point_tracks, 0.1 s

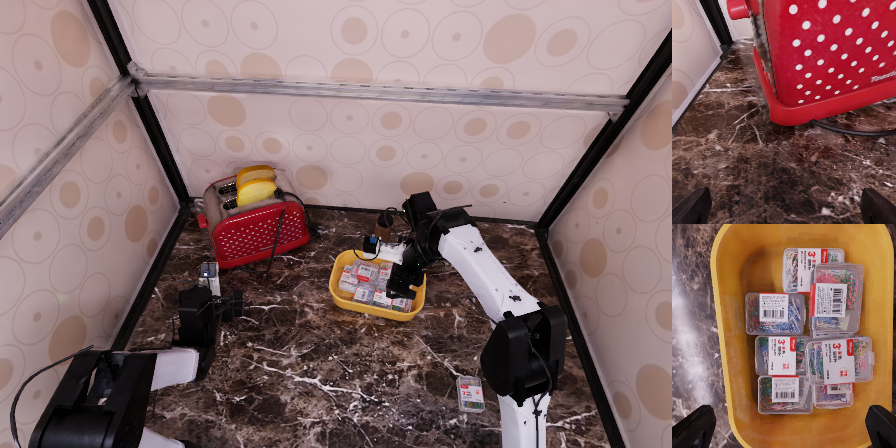R 141 124 852, -31 51 80, 30 -75 60, 94. L -296 160 882, -14 -40 90, 99 3 17, 94. Camera 859, 2 -65 -76
0: (420.5, 253.5, 0.756)
1: (390.2, 296.8, 0.818)
2: (399.7, 257.0, 0.885)
10: (207.0, 320.2, 0.773)
11: (239.7, 288.7, 0.891)
12: (191.5, 288.9, 0.872)

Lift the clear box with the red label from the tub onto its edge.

0: (408.0, 244.1, 0.799)
1: (372.8, 282.1, 0.858)
2: (385.8, 246.8, 0.927)
10: (207.0, 320.2, 0.773)
11: (239.7, 288.6, 0.891)
12: (191.5, 288.8, 0.872)
